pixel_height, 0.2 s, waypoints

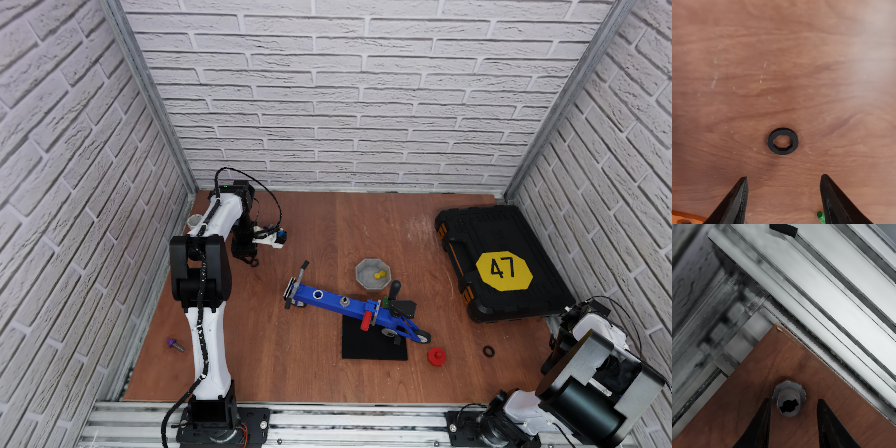R 556 854 204, 23 94 -26, -76 1 -65, 32. L -243 836 556, 0 100 -1, 8 -1 -100, 50. Camera 891, 1 78 63, 100 -2 0

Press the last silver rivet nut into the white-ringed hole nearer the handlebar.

R560382033501499501501 L250253055500500500499
